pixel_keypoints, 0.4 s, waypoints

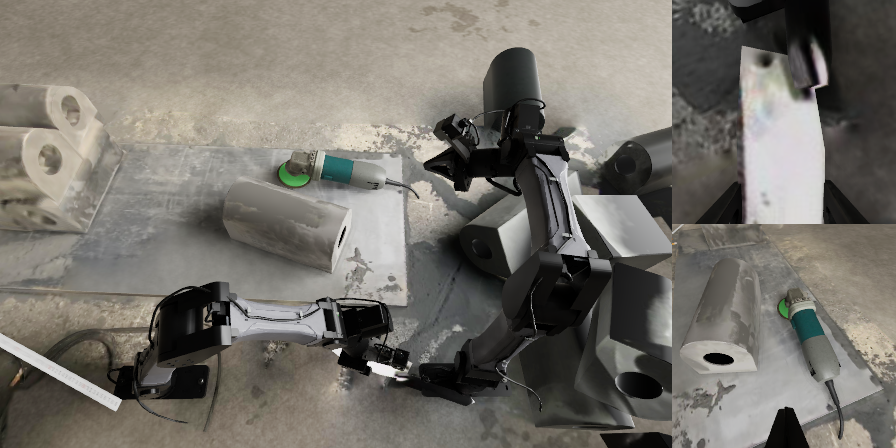R 205 -128 789, -79 -6 61, 42 -78 47, 0. L 82 315 847, 41 59 69, -35 80 -48, 52. Camera 904, 1 -51 -86

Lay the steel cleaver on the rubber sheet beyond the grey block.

R650409500592418500594408500 L503656446520698465524678443
